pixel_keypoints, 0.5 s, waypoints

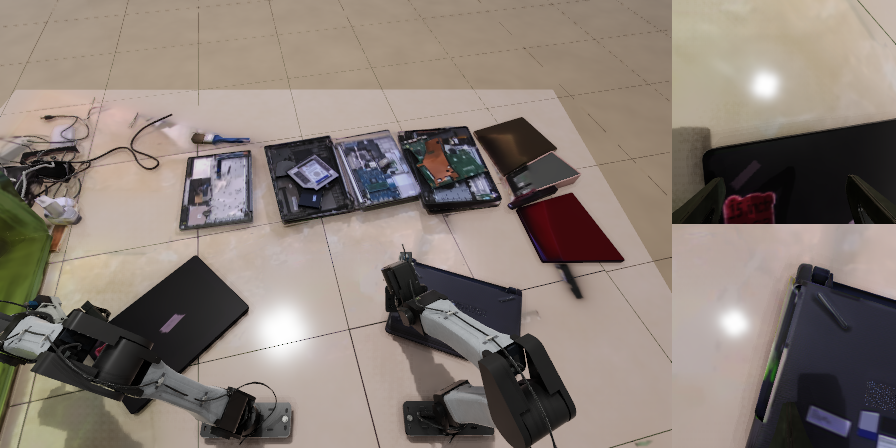R 181 184 952, 11 1 99, 99 -1 -11, 0. L -600 252 879, -6 5 100, 68 -73 8, 86. Camera 948, 0 -57 -82

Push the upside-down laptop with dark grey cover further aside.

R538604517545597509553598504 L227682527274646525245691518
